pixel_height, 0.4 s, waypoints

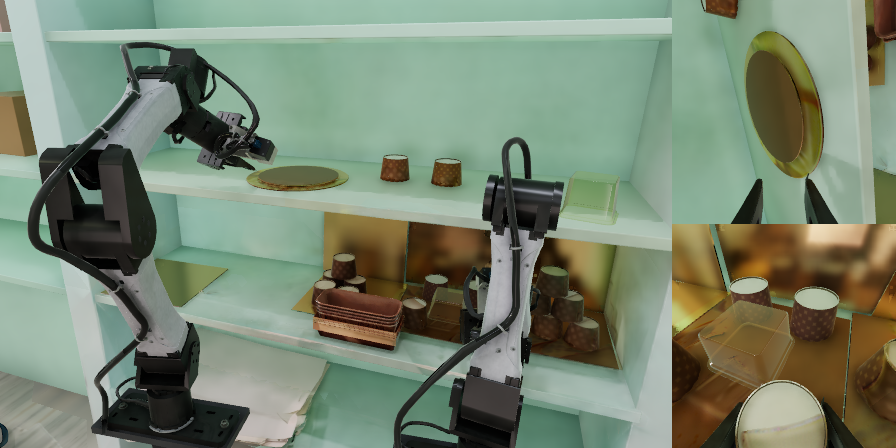R 289 516 850, -1 34 94, 100 1 0, 51. L -158 186 878, 51 56 65, -35 83 -44, 26. Camera 553, 0 34 94, 100 0 0

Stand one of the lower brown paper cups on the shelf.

R479305078501500500499 L252159367500500500501
